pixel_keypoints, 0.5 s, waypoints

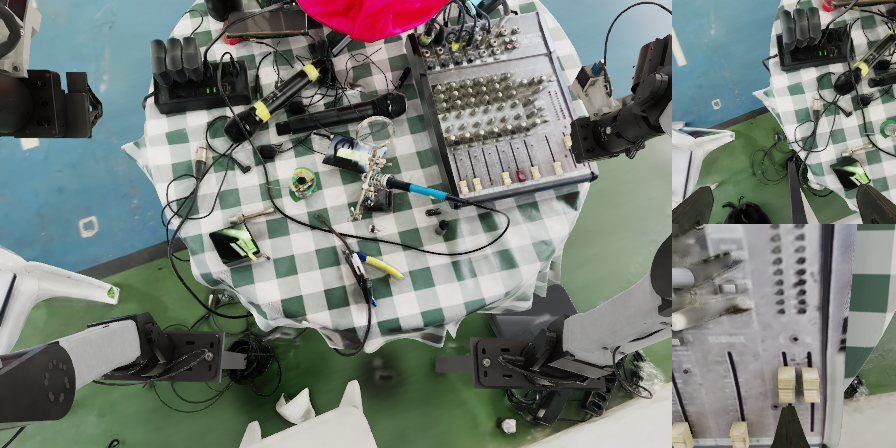R 413 -130 803, -6 9 99, 98 -19 8, 0. L -330 -136 554, 0 -18 98, 100 0 0, 92. Camera 803, 0 -29 -96

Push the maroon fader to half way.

R774374460723404467734401466 L149317500
